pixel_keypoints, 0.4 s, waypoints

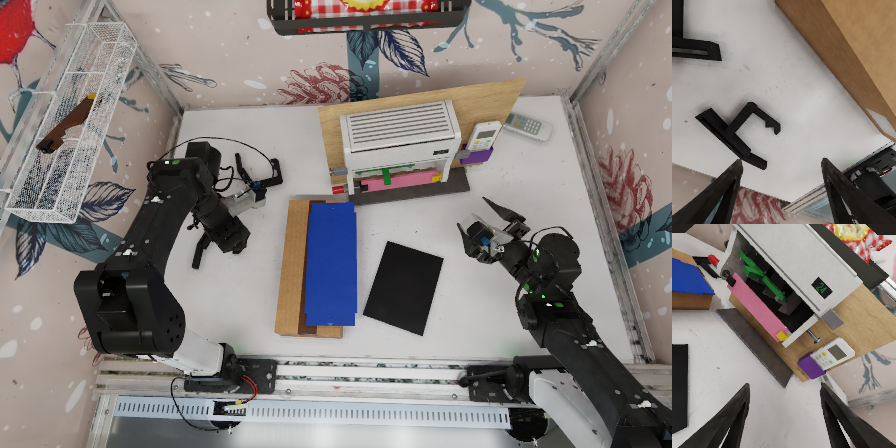R 282 -19 741, -44 -69 58, 58 -71 -41, 69. L -235 22 826, 11 42 90, 63 67 -39, 79. Camera 853, -8 -39 -92

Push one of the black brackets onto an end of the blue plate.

R666567520604542512618494497 L332458535376505543340481524
